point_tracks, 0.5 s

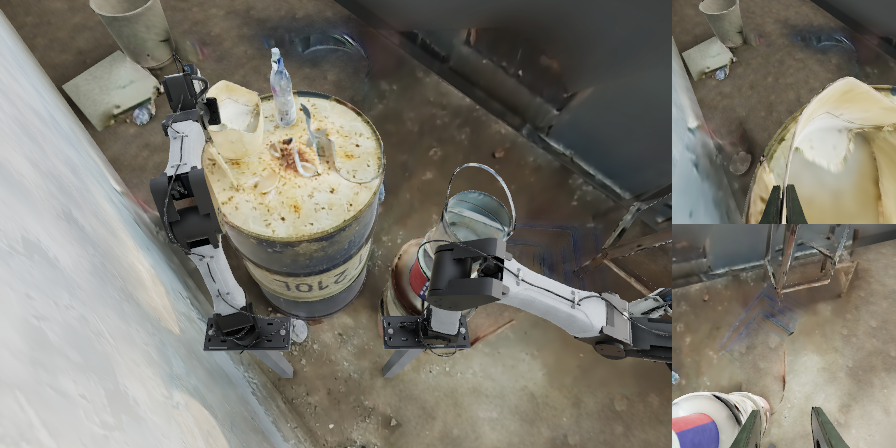R 572 184 777, 62 -6 78, 50 80 -33, 34. L -357 -313 1029, -14 -43 89, 99 -13 9, 6. Camera 1842, -1 -46 -89
0: (613.4, 330.6, 0.683)
1: (606.4, 302.8, 0.786)
2: (626.1, 326.1, 0.768)
10: (195.5, 115.9, 0.922)
11: (208.8, 107.8, 1.031)
12: (199.2, 108.8, 1.028)

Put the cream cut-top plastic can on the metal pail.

0: (613.5, 330.6, 0.683)
1: (606.3, 302.7, 0.786)
2: (626.2, 326.3, 0.768)
10: (194.7, 116.0, 0.918)
11: (207.5, 108.0, 1.026)
12: (199.9, 108.7, 1.024)
